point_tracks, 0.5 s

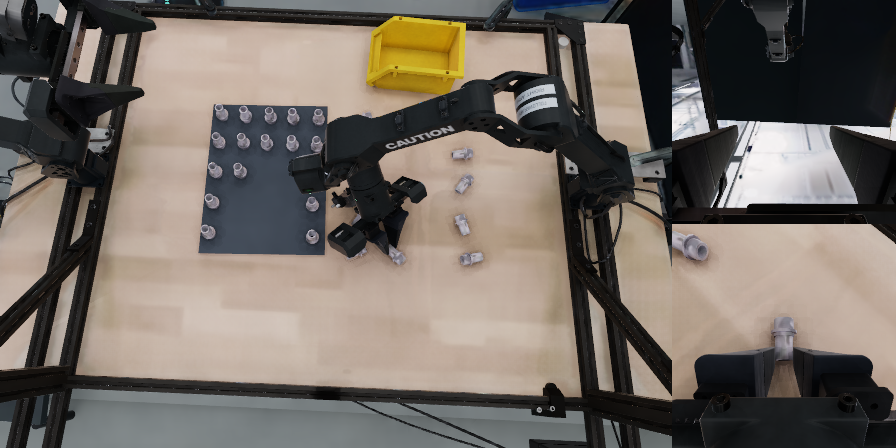R 95 40 769, 32 75 57, -74 58 -35, 15. L -216 -182 472, 100 5 4, 4 -96 27, 80. Camera 768, 1 -28 -96
0: (370.8, 192.7, 0.700)
1: (396.2, 240.5, 0.775)
2: (382.7, 252.0, 0.763)
10: (26.1, 49.9, 0.467)
11: (145.9, 19.8, 0.486)
12: (130.8, 97.9, 0.459)

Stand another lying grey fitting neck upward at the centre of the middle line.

0: (401.7, 167.7, 0.614)
1: (402.0, 231.4, 0.691)
2: (393.6, 236.8, 0.681)
10: (26.2, 50.0, 0.468)
11: (145.9, 20.0, 0.486)
12: (130.8, 98.0, 0.459)
